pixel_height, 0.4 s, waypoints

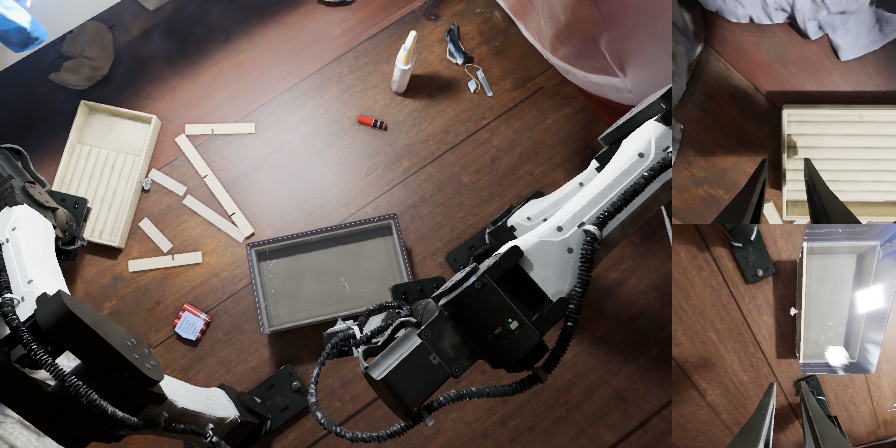R 83 663 -7, -19 98 -3, -19 -1 98, 24. L -423 816 138, -24 97 6, 20 -1 98, 37. Camera 856, 0 98 19, 100 0 0

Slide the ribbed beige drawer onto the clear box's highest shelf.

R403328193500500500501 L075237035498501498463
